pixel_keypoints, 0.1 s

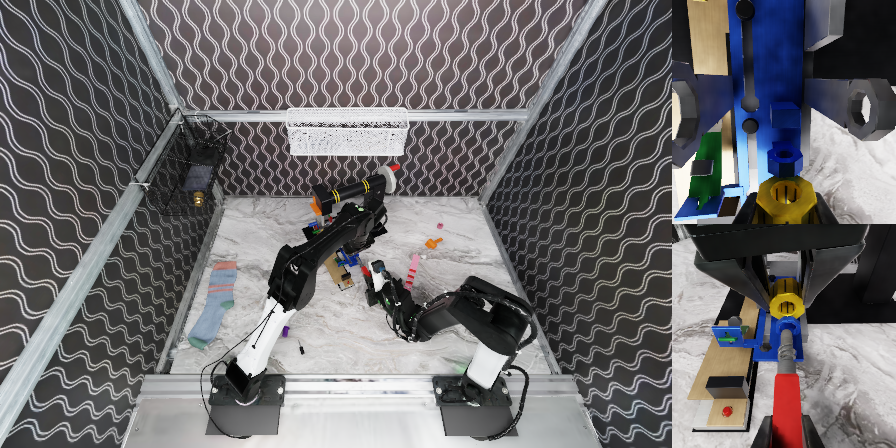R 108 174 923, -40 -43 81, 90 -33 28, 16. L 63 85 964, -3 40 92, 90 -39 20, 30. Camera 900, 0 -63 -78

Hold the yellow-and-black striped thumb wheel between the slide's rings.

R553614500530580502535576498 L521516502521534497516538503
